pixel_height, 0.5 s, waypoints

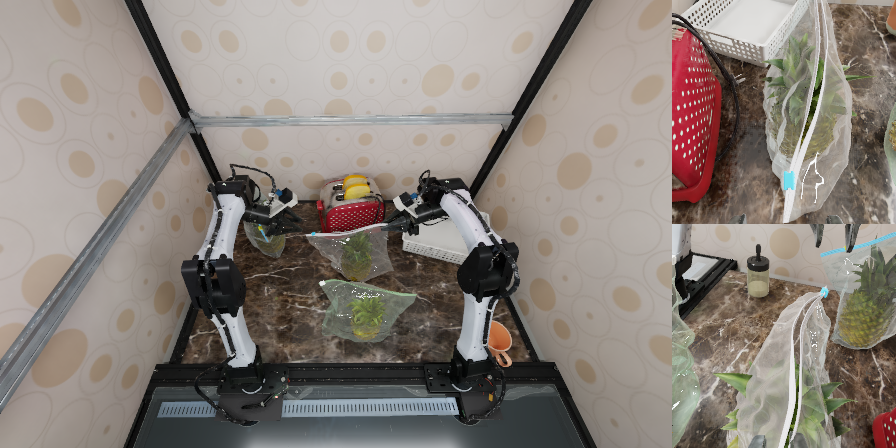R 153 603 495, -93 32 -18, -22 -8 97, 12. L -118 601 500, 86 50 9, 11 0 -99, 35. Camera 886, 0 77 64, 100 0 0

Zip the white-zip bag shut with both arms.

R385227284497500500488 L306230253500516501501
